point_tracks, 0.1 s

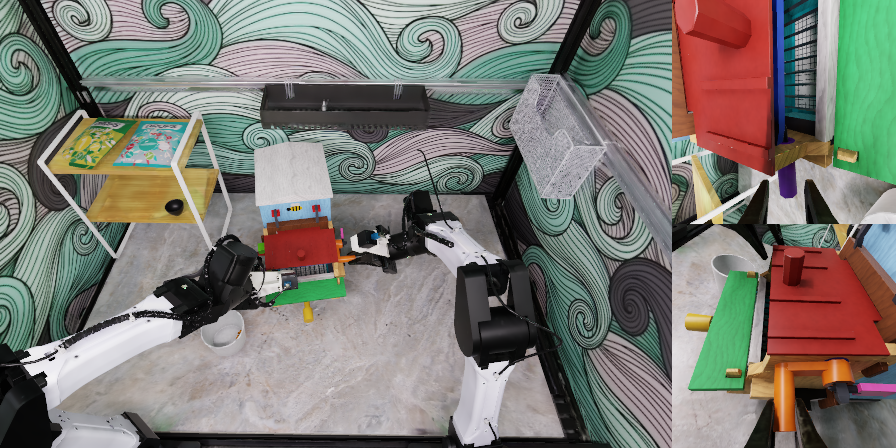R 39 79 878, -89 27 37, -12 -92 38, 13. L -174 111 840, 17 -11 98, 8 99 9, 26. Camera 885, 0 -65 -76
0: (402.8, 245.5, 0.833)
1: (353.9, 265.4, 0.871)
2: (351.9, 251.5, 0.884)
10: (232.9, 289.7, 0.723)
11: (257.9, 284.8, 0.843)
12: (255.7, 264.4, 0.838)

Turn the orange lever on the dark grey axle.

0: (402.8, 245.5, 0.833)
1: (353.5, 262.6, 0.874)
2: (352.3, 254.3, 0.881)
10: (224.7, 294.6, 0.694)
11: (251.1, 289.2, 0.814)
12: (248.6, 267.8, 0.810)
